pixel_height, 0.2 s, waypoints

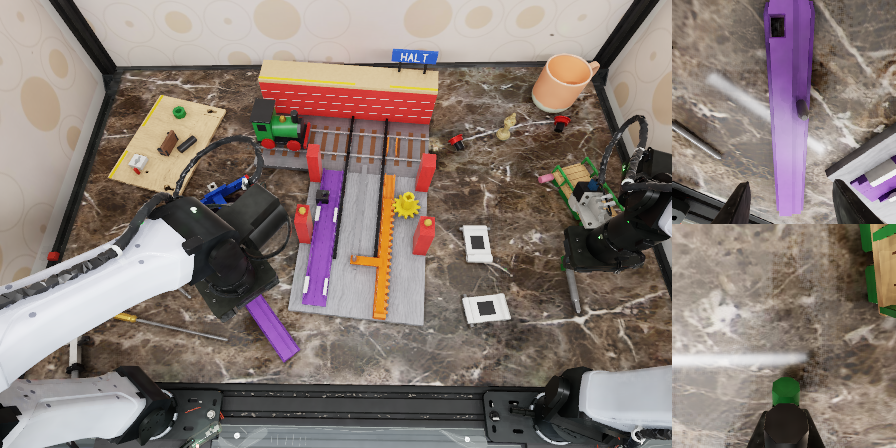R 396 666 244, -1 100 6, 100 1 -2, 18. L -160 635 179, -1 100 -1, 79 1 61, 55. Camera 702, -2 90 44, 100 3 0

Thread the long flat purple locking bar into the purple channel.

R572262033500499502482 L248296066500500500501
